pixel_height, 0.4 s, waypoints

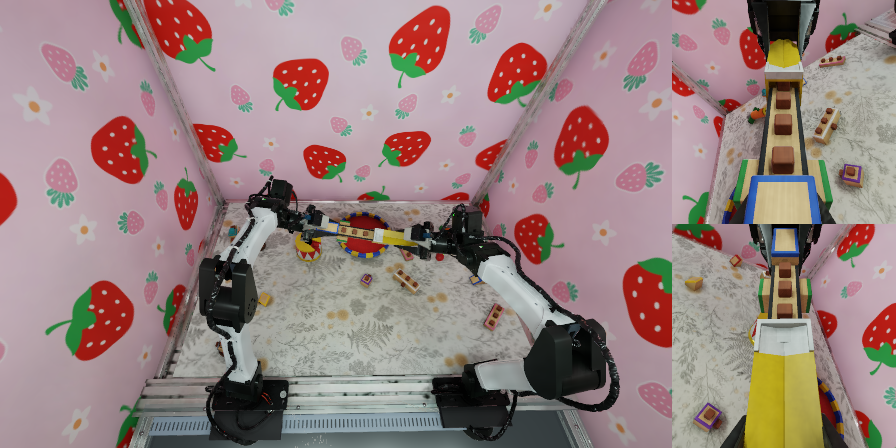R 191 634 464, -87 34 35, 15 -50 86, 38. L 4 633 497, 96 28 -2, -16 49 -86, 31. Camera 904, 1 78 63, 100 -2 0

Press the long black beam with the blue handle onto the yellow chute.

R394238270500499501462 L334230265500498504469
